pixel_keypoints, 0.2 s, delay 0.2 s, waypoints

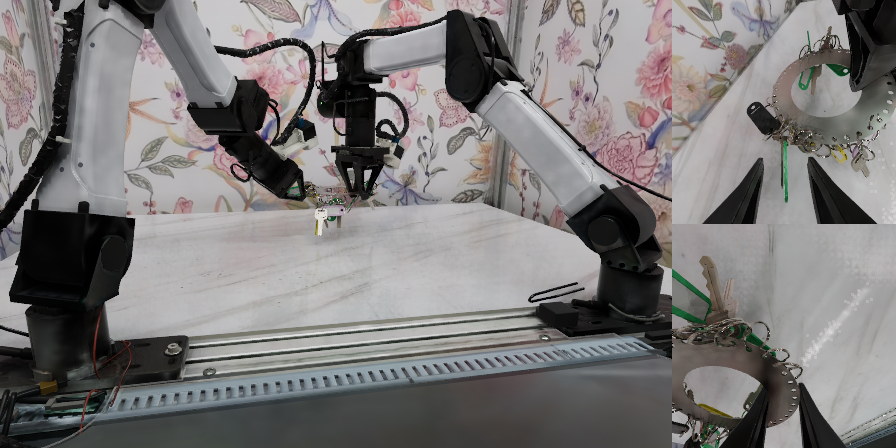R 45 -64 839, -1 97 23, 65 18 -74, 28. L -85 -67 849, 44 44 78, 66 43 -61, 45. Camera 230, 0 -97 -23

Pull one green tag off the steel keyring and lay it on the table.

R523363503520455489526456514 L422400500466459502449442498
